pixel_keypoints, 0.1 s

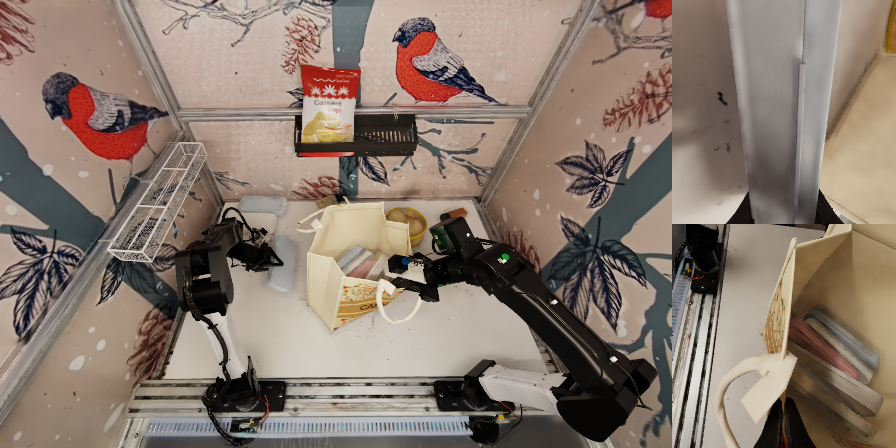R 144 149 670, -70 37 61, 3 -84 54, 4. L -202 140 954, 67 40 62, 73 -45 -51, 27. Camera 887, -1 -64 -77

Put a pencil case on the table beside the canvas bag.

R605572500560597503559587497 L413546504447561502440568497
